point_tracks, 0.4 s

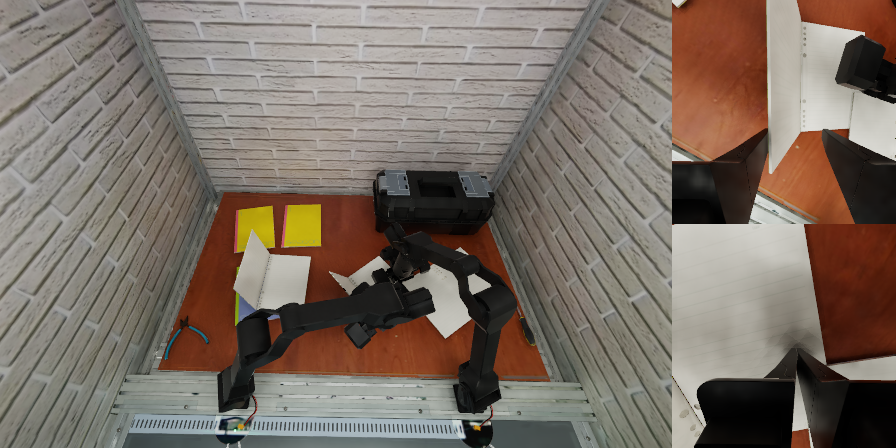R 206 192 971, -3 56 83, 92 -30 24, 0. L 110 246 778, 2 29 96, 77 -61 17, 48. Camera 890, 1 -63 -78
0: (404.8, 264.9, 0.872)
1: (394.2, 281.7, 0.969)
2: (399.3, 279.6, 0.974)
10: (382.2, 314.9, 0.663)
11: (385.6, 306.1, 0.784)
12: (366.9, 322.8, 0.772)

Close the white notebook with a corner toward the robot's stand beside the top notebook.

0: (404.4, 265.4, 0.875)
1: (394.0, 282.7, 0.971)
2: (399.1, 280.6, 0.975)
10: (386.2, 313.3, 0.663)
11: (388.3, 304.3, 0.784)
12: (369.7, 320.8, 0.773)
